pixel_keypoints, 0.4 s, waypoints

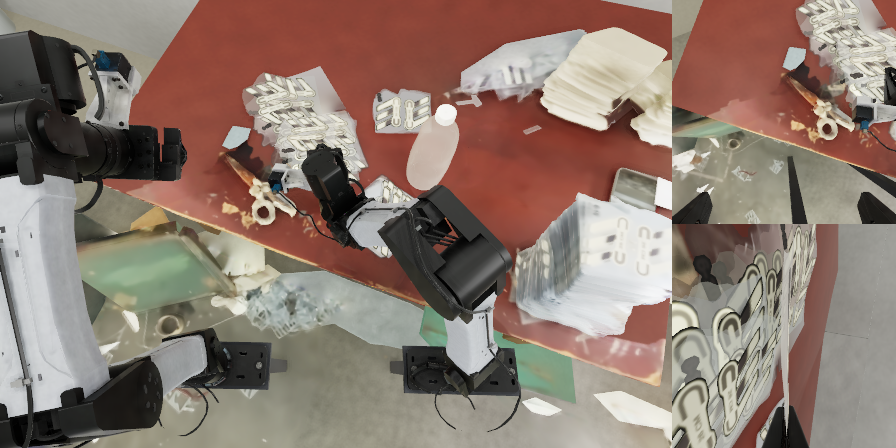R -30 -158 838, -17 -71 69, -9 -68 -73, 3. L -267 -99 569, 3 -13 99, 100 4 -2, 95. Camera 807, -1 -34 -94

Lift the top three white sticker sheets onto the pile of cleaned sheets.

R496450502489417526485373480 L261390500355399500272394500
